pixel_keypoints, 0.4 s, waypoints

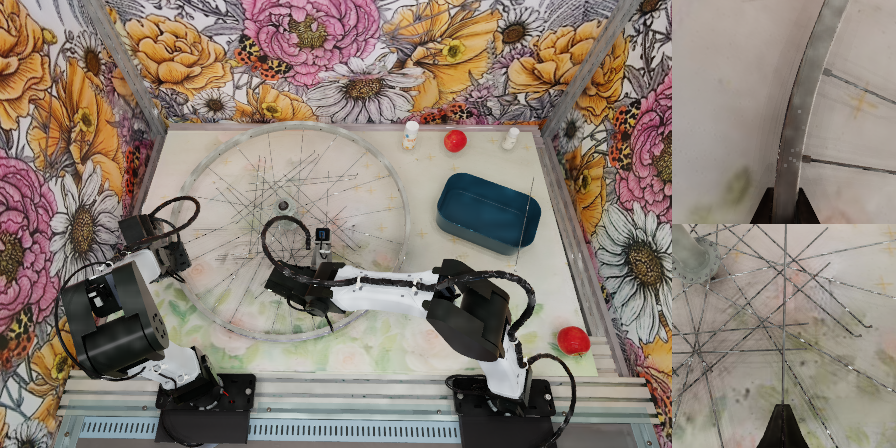R -27 105 930, 4 -19 98, 100 2 -3, 1. L -393 89 997, -11 5 99, 92 -38 12, 13. Camera 928, -1 -51 -86

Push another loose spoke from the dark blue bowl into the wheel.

R488599516491574515496574514 L325558500346551500335557500
